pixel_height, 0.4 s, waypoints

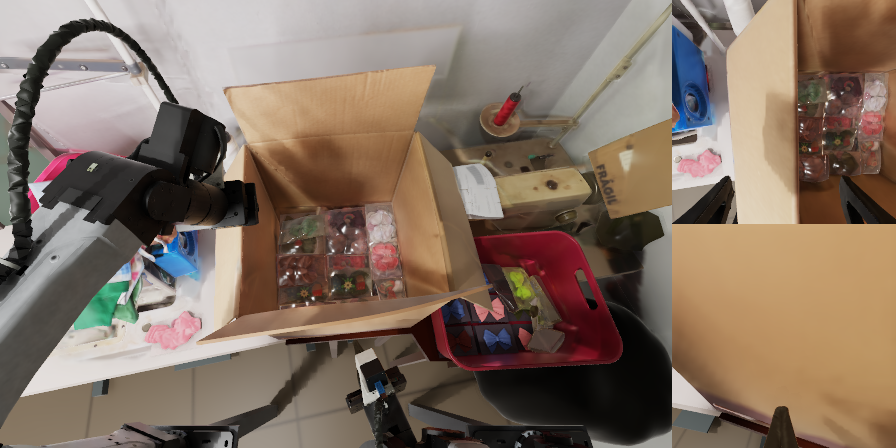R 38 600 55, -35 24 90, 93 -3 37, 0. L -177 457 259, 4 90 43, 99 -8 8, 77. Camera 850, 0 89 45, 100 0 0

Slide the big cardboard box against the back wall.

R358346256502503501501 L232210394500500500499
